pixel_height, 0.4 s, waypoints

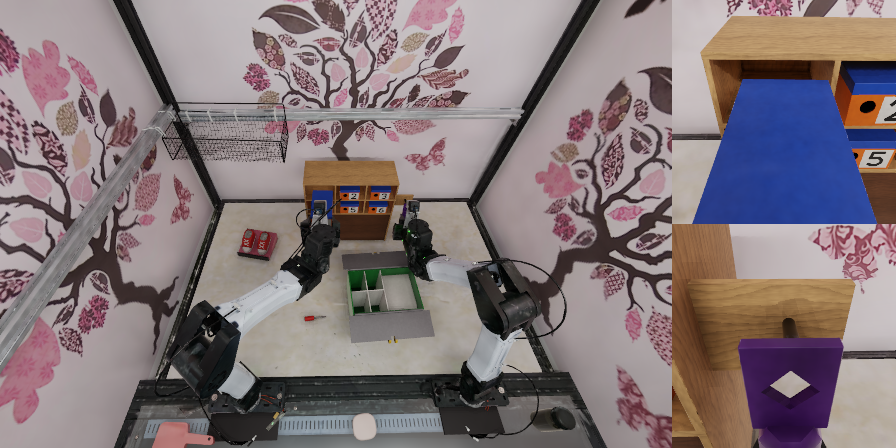R 250 720 629, 1 22 98, 100 -2 -1, 20. L -37 622 531, 1 19 98, 100 -1 -1, 64. Camera 890, 1 77 64, 100 -1 0

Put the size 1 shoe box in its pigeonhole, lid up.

R404216173502500501495 L322220267500500500495
